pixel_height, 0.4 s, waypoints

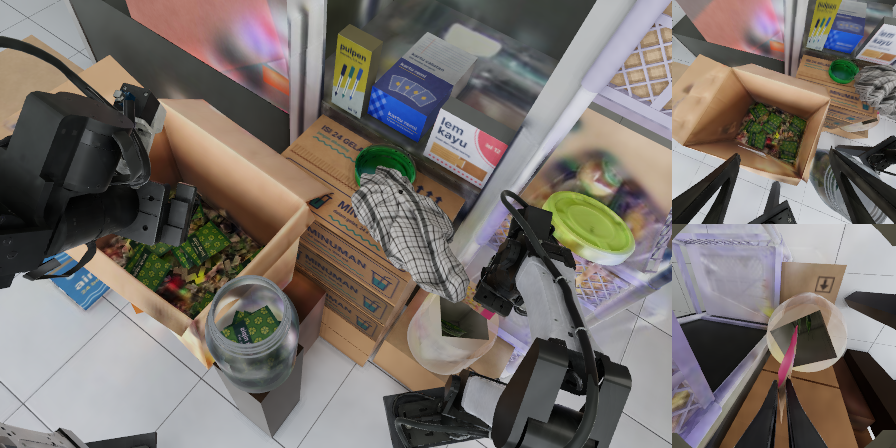R 359 811 344, 10 97 20, -50 22 -84, 7. L -174 468 313, 18 72 67, 96 1 -28, 91. Camera 1297, 7 86 51, 100 -8 0

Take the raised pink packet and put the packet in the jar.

R470310391499500501493 L156190830500500500501
